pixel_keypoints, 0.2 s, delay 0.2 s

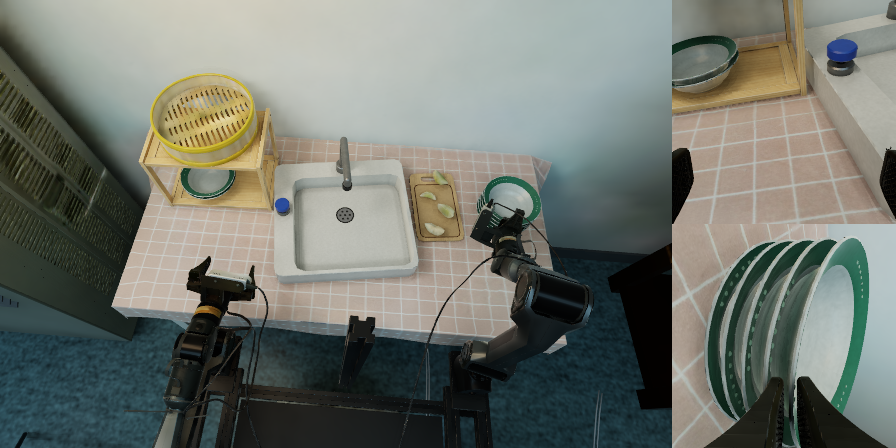R 454 -3 1047, 33 -44 83, 22 -82 -52, 7. L -252 102 934, 9 -65 75, 98 20 5, 99. Camera 1024, 1 -46 -89

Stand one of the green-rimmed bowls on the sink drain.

R674527478670498478674489482 L380620495413567498380555499
